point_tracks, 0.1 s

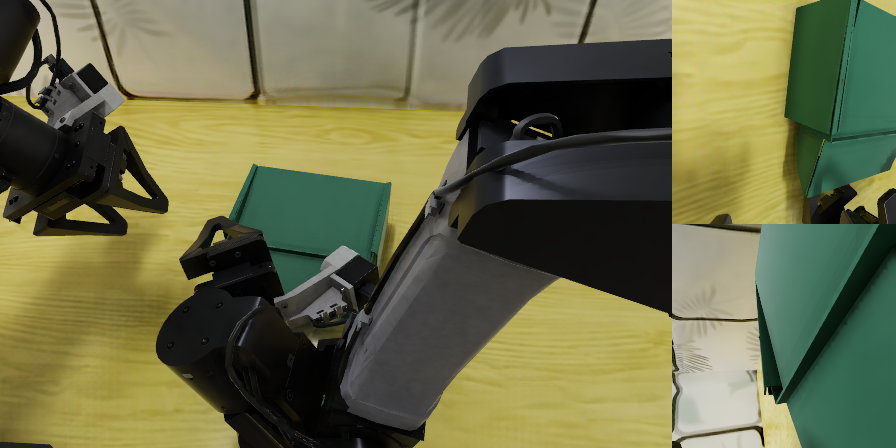R -94 39 566, -29 -53 80, 18 79 59, 90. L -183 -12 555, 57 42 71, 82 -34 -46, 52. Camera 514, 0 -67 -75
0: (259.2, 357.5, 0.471)
1: (217.5, 219.1, 0.534)
2: (250.2, 307.8, 0.598)
10: (9.0, 144.0, 0.471)
11: (161.6, 196.9, 0.539)
12: (108.8, 224.9, 0.572)

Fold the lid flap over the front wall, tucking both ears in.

0: (257.8, 344.8, 0.456)
1: (215.2, 203.5, 0.518)
2: (247.3, 296.1, 0.583)
10: (9.2, 144.7, 0.471)
11: (161.5, 198.0, 0.539)
12: (107.7, 225.8, 0.572)
